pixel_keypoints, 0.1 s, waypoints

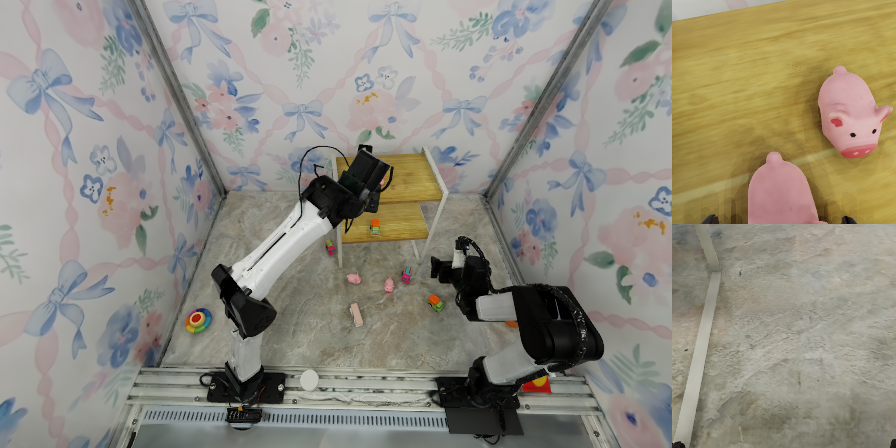R 373 121 939, -2 -41 91, 100 1 2, 93. L 66 -85 728, 19 -24 95, 97 17 -16, 54. Camera 869, -1 -63 -78

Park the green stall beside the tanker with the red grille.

R625585500594553500626554500 L517462445540456453507449456
